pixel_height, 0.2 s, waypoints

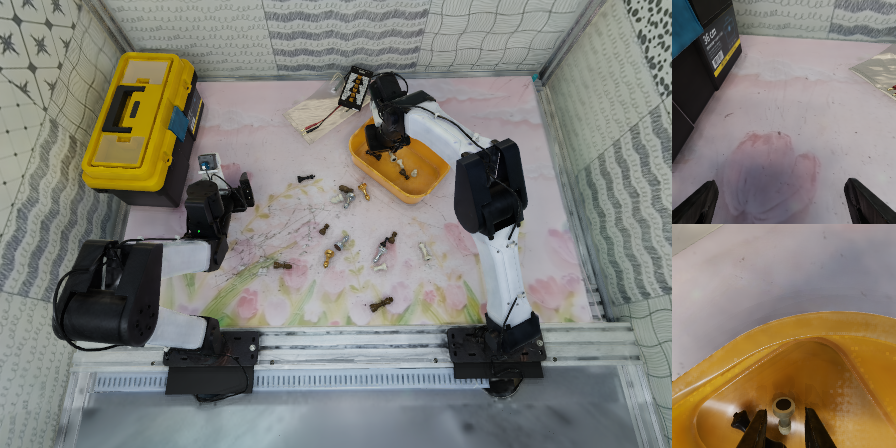R 102 812 534, -13 95 29, 97 6 23, 24. L -274 762 410, -9 44 89, 100 0 10, 84. Camera 838, -1 93 36, 100 2 0

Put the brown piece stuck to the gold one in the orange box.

R381138059500500500499 L226180076
